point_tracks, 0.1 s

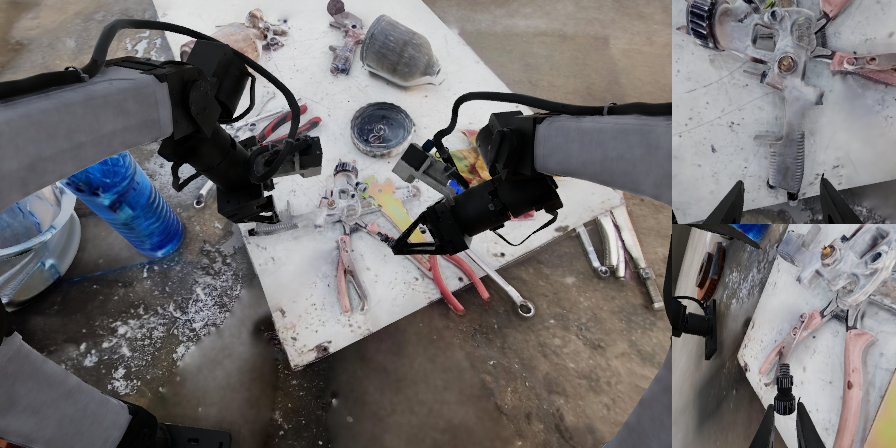R 92 30 545, -79 42 44, 38 -21 90, 14. L -98 -32 581, 35 38 86, 19 87 -46, 52. Camera 562, -5 -46 -88
0: (484.7, 207.3, 0.493)
1: (399.0, 248.5, 0.530)
2: (404.6, 242.1, 0.560)
10: (221.8, 159.7, 0.478)
11: (272.8, 223.1, 0.564)
12: (267.5, 182.3, 0.597)

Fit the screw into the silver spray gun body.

0: (484.7, 207.2, 0.493)
1: (400.2, 247.0, 0.536)
2: (403.5, 243.2, 0.554)
10: (223.7, 164.1, 0.487)
11: (272.2, 226.8, 0.573)
12: (267.3, 186.4, 0.606)
